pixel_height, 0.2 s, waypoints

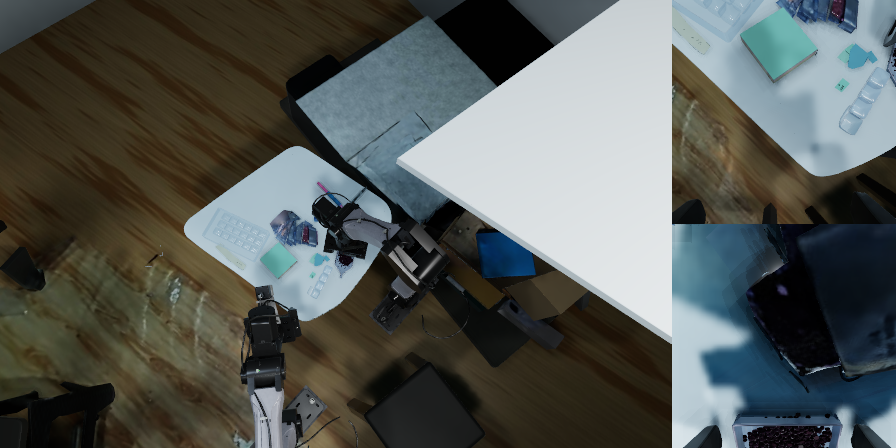R 25 1353 334, 1 100 -6, 98 -2 -19, 71. L -153 1205 134, -2 82 57, 98 -8 16, 79. Camera 1368, 0 96 29, 100 0 0

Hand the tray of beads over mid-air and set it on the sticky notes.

R346249018484501504499 L275314163500500500499
